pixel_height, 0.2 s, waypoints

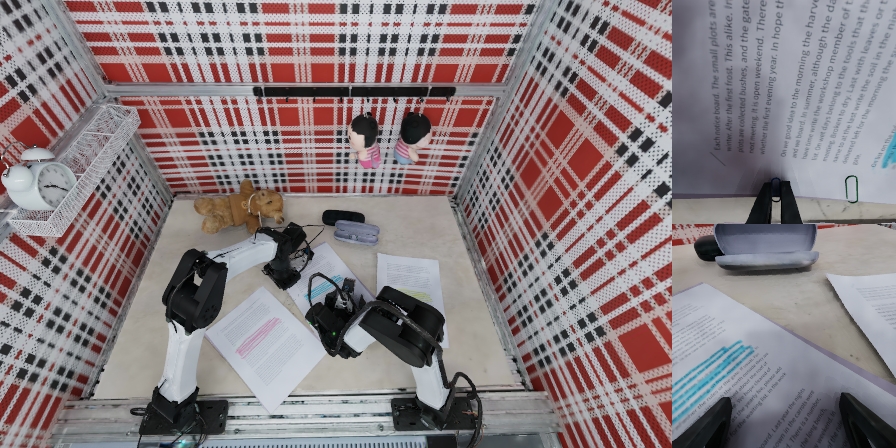R 50 886 430, 22 42 88, 97 1 -24, 79. L -150 884 468, 0 100 2, 69 1 -72, 7. Camera 899, 1 78 63, 100 -1 0

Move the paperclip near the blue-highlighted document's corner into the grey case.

R347300000492497500499 L281285024497500505493
